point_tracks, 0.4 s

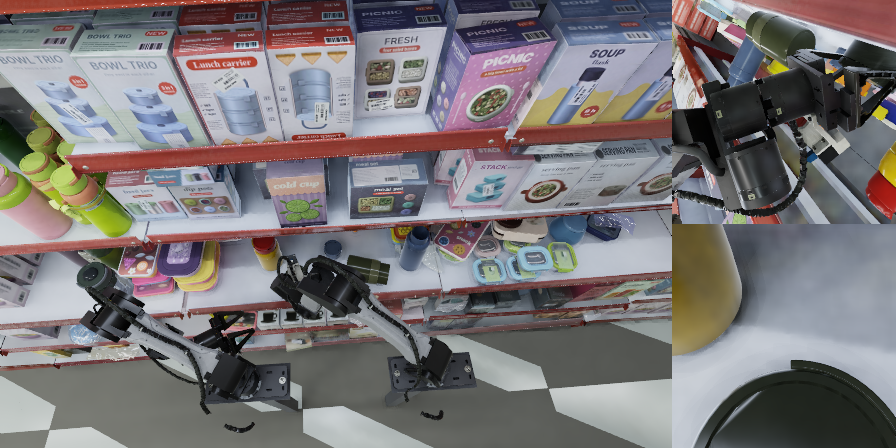R -134 184 1226, -19 -26 95, 96 -24 13, 81. L -265 287 1052, 84 -36 39, -51 -33 79, 93. Camera 1181, -2 -50 -87
0: (300.0, 293.6, 1.112)
1: (282.0, 282.0, 1.219)
2: (311.1, 274.2, 1.232)
10: (204.5, 343.0, 1.005)
11: (239.4, 312.6, 1.096)
12: (251.5, 333.7, 1.007)

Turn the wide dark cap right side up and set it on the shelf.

0: (300.0, 294.2, 1.124)
1: (285.5, 281.4, 1.233)
2: (308.8, 275.3, 1.242)
10: (204.3, 343.7, 1.004)
11: (240.1, 314.0, 1.095)
12: (251.3, 335.7, 1.004)
